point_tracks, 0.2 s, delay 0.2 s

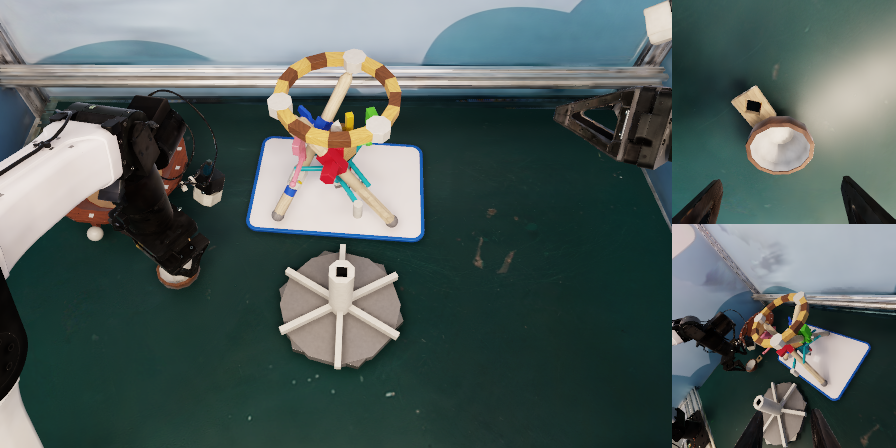R 244 -112 502, -74 -29 60, 66 -20 72, 31. L -242 41 715, -2 55 84, 78 53 -33, 88. Camera 703, 1 -54 -84
0: (717.4, 134.9, 0.430)
1: (566.8, 115.2, 0.484)
2: (582.4, 113.2, 0.520)
10: (144.2, 204.3, 0.615)
11: (195.0, 273.2, 0.697)
12: (145.5, 232.6, 0.733)

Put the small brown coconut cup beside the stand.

0: (717.2, 134.9, 0.430)
1: (566.4, 115.3, 0.483)
2: (582.4, 113.2, 0.521)
10: (150.3, 213.3, 0.636)
11: (200.1, 277.3, 0.721)
12: (151.6, 237.4, 0.756)
